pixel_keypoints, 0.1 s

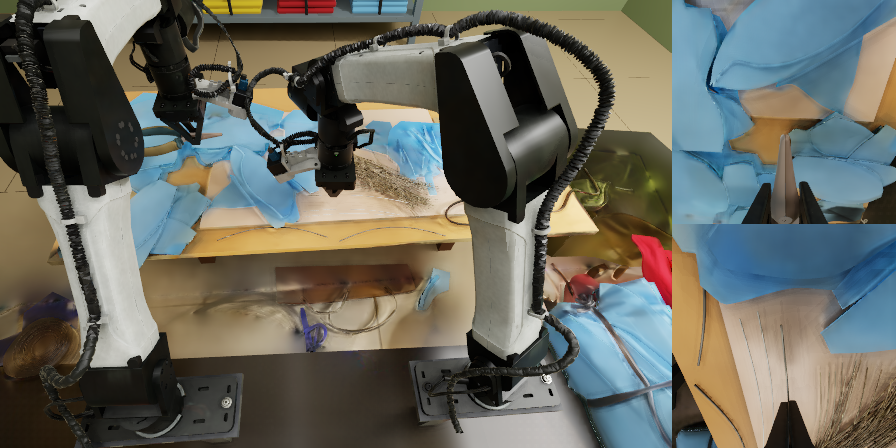R -5 -62 655, -4 55 83, -3 -83 55, 1. L -252 -160 620, -3 59 81, 12 80 -58, 18. Camera 548, 3 -58 -82

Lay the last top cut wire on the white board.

R497397528496470522496462518 L337273500360373508361362491
